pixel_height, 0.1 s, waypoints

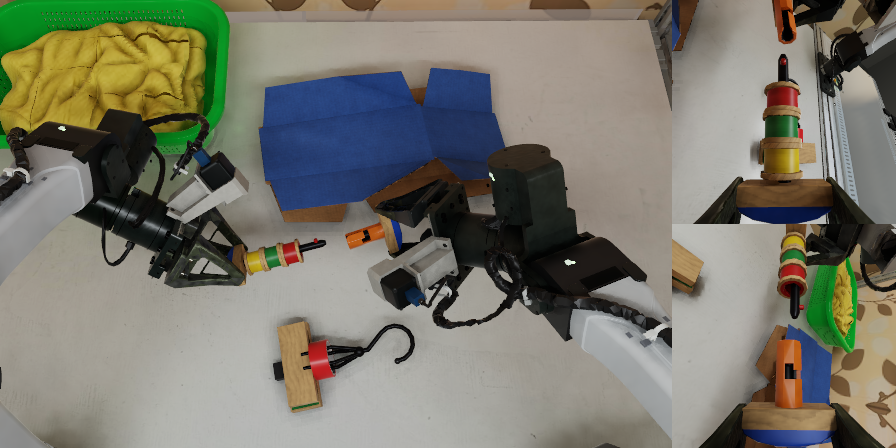R 61 662 278, -76 55 35, -29 -76 58, 57. L -125 687 247, 84 48 -27, 7 -59 -81, 57. Camera 834, -1 92 40, 100 1 0

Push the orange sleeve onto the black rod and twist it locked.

R387225174504502501459 L235262147499499500459
